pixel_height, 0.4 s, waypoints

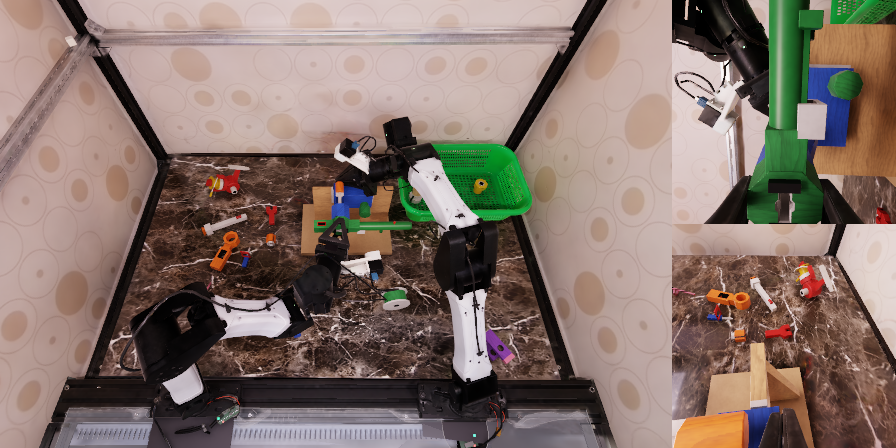R 14 713 580, -86 51 11, 11 -4 99, 0. L 9 704 425, 25 -2 97, 0 100 2, 42. Camera 912, 0 85 53, 100 0 0

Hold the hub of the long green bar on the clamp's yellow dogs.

R341178211502500501500 L340230208500500500458
